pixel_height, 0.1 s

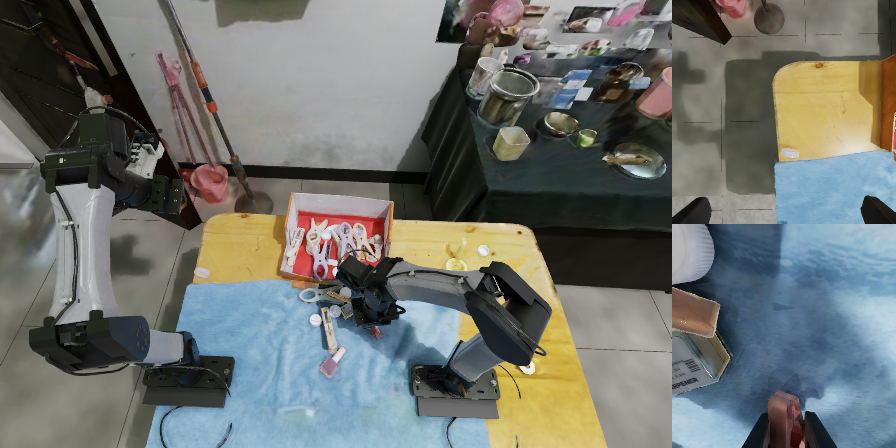R 113 897 304, 1 100 -1, 98 0 19, 21. L -349 611 461, 3 89 45, 100 -1 -6, 92. Camera 923, 2 83 55, 100 -3 0

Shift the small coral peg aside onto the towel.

R371321025500500500494 L160200312
